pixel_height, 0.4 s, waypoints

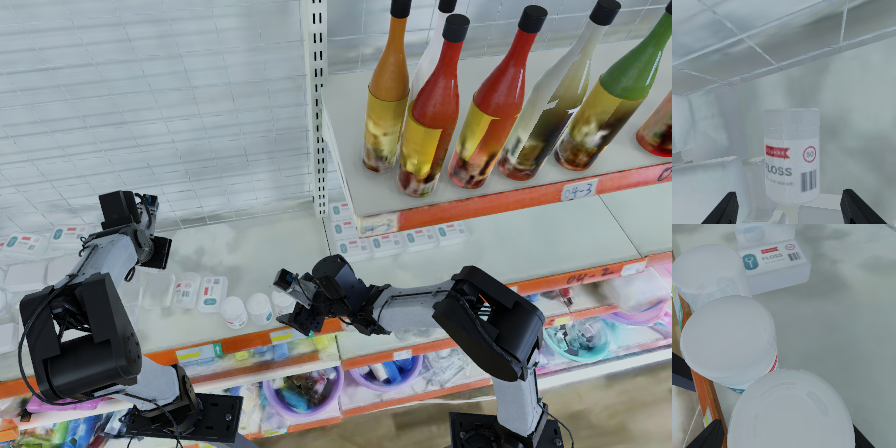R -90 845 348, -78 60 21, 27 2 96, 71. L -409 806 455, -26 87 42, 96 29 -1, 64. Camera 885, 2 83 55, 100 -2 0

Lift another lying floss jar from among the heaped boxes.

R286300057503501505501 L151250036502500501499
